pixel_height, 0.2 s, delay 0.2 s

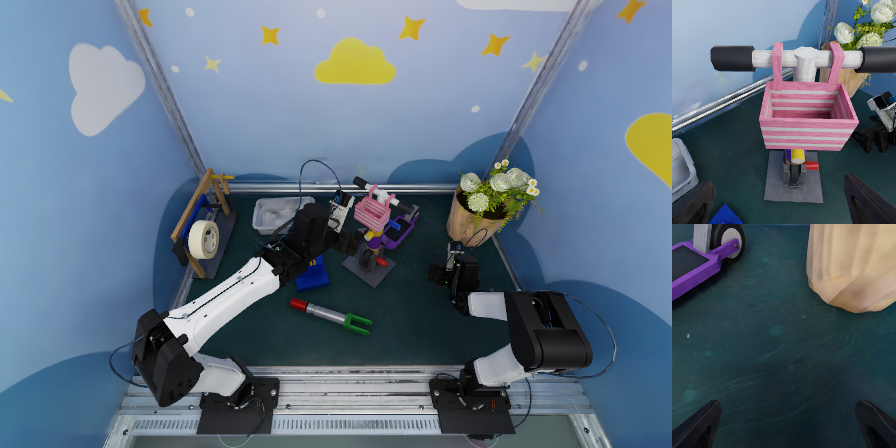R 383 813 508, 15 56 81, 99 -7 -13, 93. L 34 559 482, 56 37 74, 80 0 -60, 94. Camera 870, 0 76 65, 100 0 0

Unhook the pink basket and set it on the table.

L357220320501507499500
